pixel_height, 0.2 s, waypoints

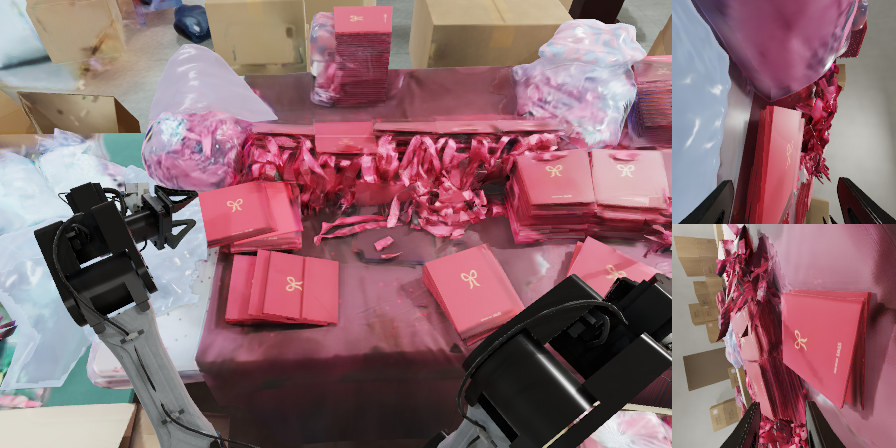R 469 626 386, 58 45 68, -30 89 -34, 33. L -300 681 629, 68 27 68, 25 -96 14, 74. Camera 749, 0 76 65, 100 0 0

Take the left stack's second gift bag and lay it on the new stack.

R610295124501491499501 L191209068500500500501
